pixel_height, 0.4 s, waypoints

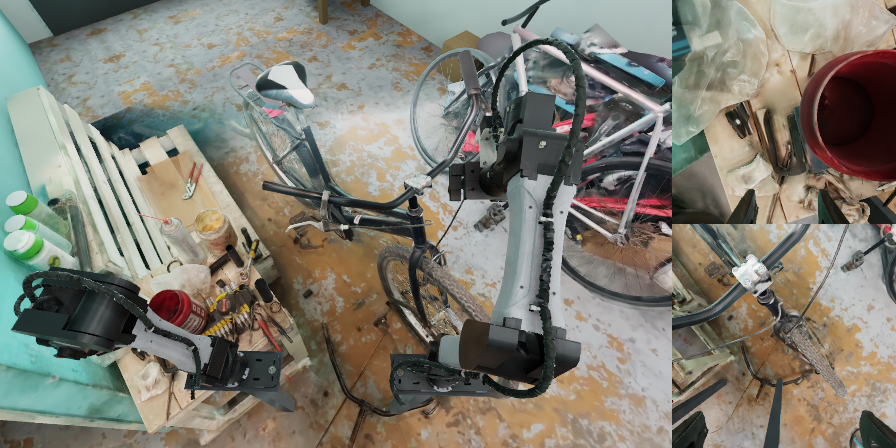R 256 548 417, 1 89 47, 100 0 -3, 93. L -538 893 248, -12 92 37, 93 -3 37, 39. Camera 1111, -2 85 53, 100 3 0

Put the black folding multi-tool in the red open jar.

R477189564 L117340195503483503500
